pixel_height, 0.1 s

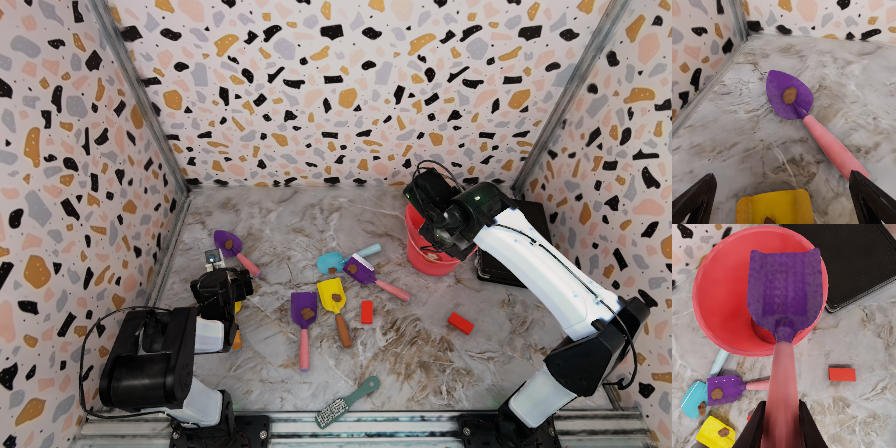R 243 594 462, 27 83 49, 78 11 -62, 22. L -294 791 491, -25 43 87, 96 1 27, 93. Camera 871, 0 76 65, 100 0 0

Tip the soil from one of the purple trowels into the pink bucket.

R452247291507472501478
